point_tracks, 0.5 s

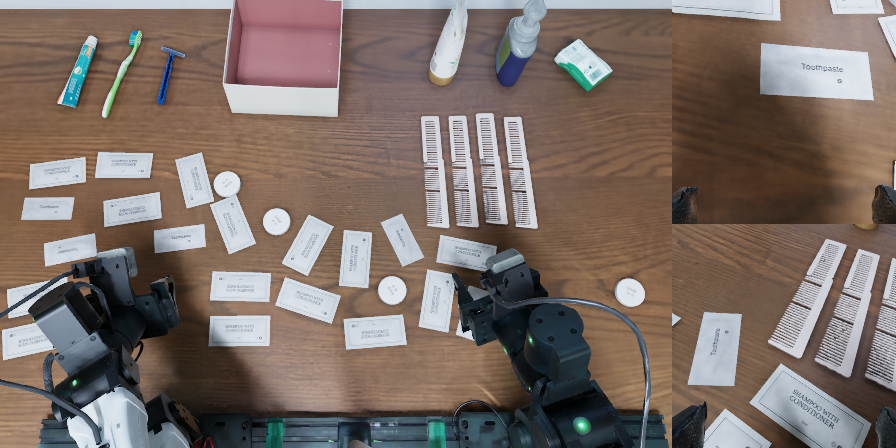R 204 68 802, -28 -65 71, 93 -37 3, 68. L -280 95 838, 2 -42 91, 98 -19 -10, 69. Camera 891, 1 -32 -95
0: (523.5, 338.5, 0.716)
1: (451.4, 283.4, 0.800)
2: (508.4, 260.2, 0.803)
10: (117.3, 335.9, 0.729)
11: (175.5, 282.5, 0.833)
12: (119.1, 293.0, 0.843)

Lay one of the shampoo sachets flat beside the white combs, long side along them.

0: (476.3, 319.1, 0.722)
1: (401.0, 291.2, 0.813)
2: (448.8, 256.1, 0.825)
10: (87.9, 290.3, 0.737)
11: (167.3, 267.7, 0.839)
12: (115.7, 252.1, 0.856)
